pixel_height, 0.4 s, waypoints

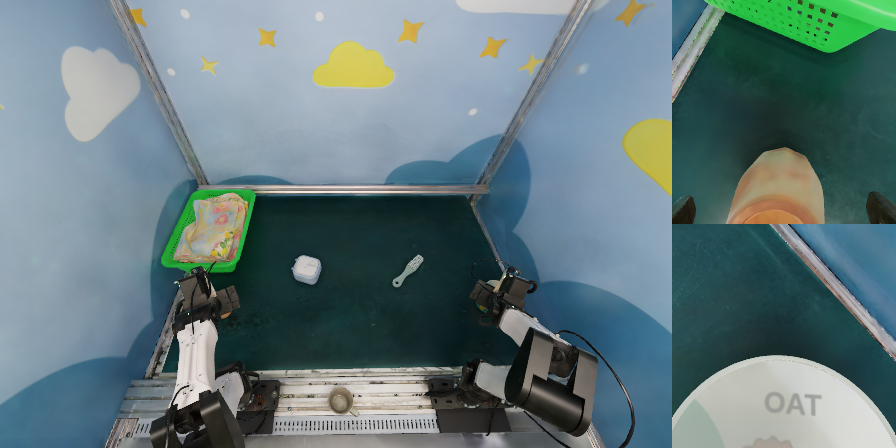R 522 826 384, 38 73 57, 83 0 -56, 93. L -352 784 344, -26 80 54, 90 0 44, 94. Camera 877, 1 77 64, 100 -1 0

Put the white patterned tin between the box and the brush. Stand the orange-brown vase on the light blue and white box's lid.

R492300039497500502501 L216302086500500501501
